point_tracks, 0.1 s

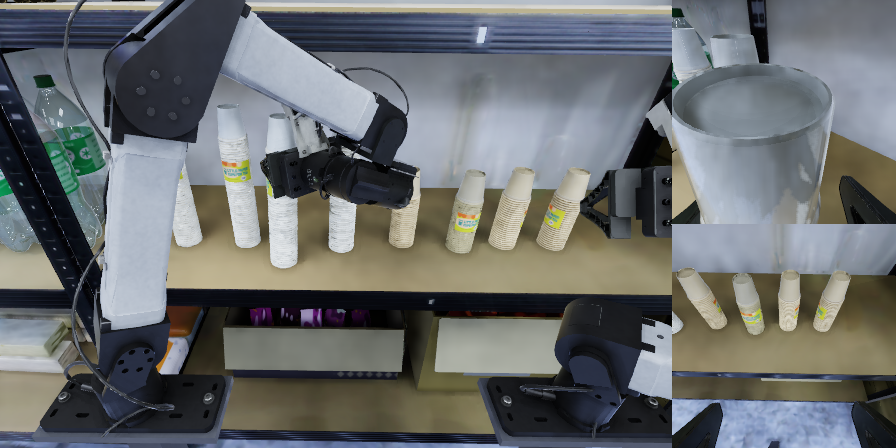R 339 -20 412, -1 1 100, 100 -1 1, 92. L -83 -106 596, -61 -28 74, 78 -34 52, 78. Camera 430, 1 -84 -53
0: (750.9, 199.1, 0.292)
1: (581.2, 207.4, 0.412)
2: (677.6, 206.4, 0.413)
10: (329.4, 173.3, 0.508)
11: (310.4, 154.0, 0.622)
12: (260.3, 168.5, 0.571)

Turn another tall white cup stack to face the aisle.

10: (330.1, 173.1, 0.506)
11: (311.9, 152.4, 0.620)
12: (261.2, 166.8, 0.570)
